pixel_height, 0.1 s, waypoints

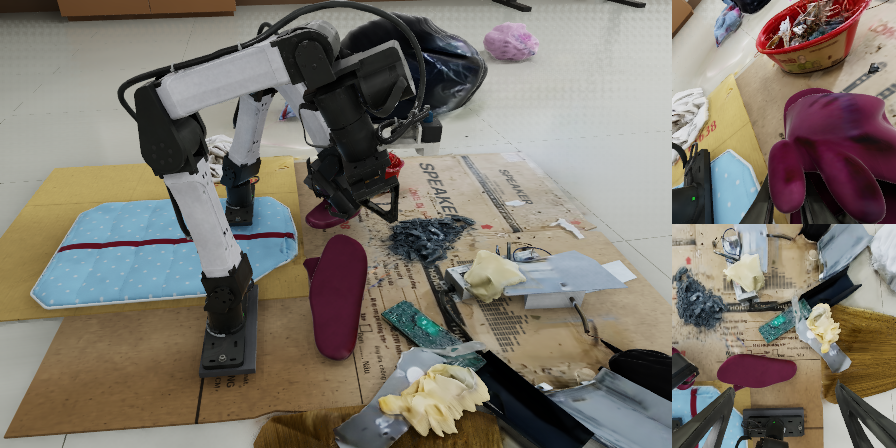R 74 373 654, 42 91 6, 8 3 -100, 92. L -16 589 1078, 4 59 81, 83 44 -36, 18. Camera 687, 0 54 84, 100 0 0

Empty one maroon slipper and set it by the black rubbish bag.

R384197315 L346184129483519502482
